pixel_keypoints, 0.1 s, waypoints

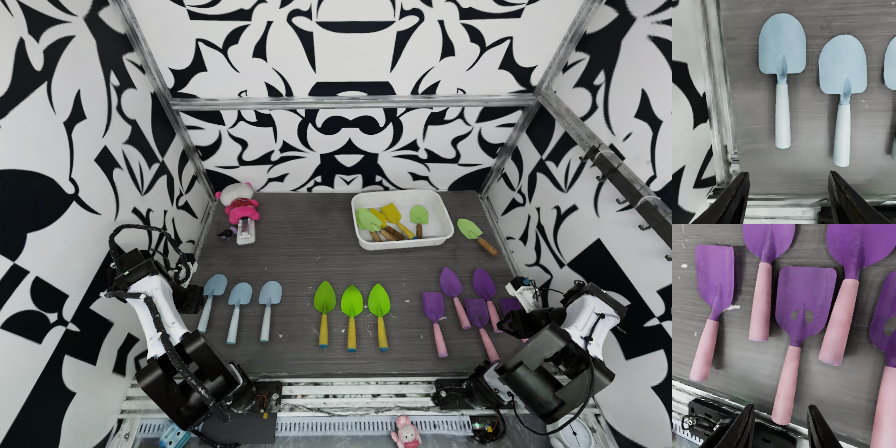R 461 274 779, -30 38 87, 95 8 30, 39. L -394 215 780, -4 42 91, 100 4 2, 60. Camera 895, 0 -62 -78

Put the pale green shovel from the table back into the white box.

R698563611660593589676583593 L333605500371619500338618500
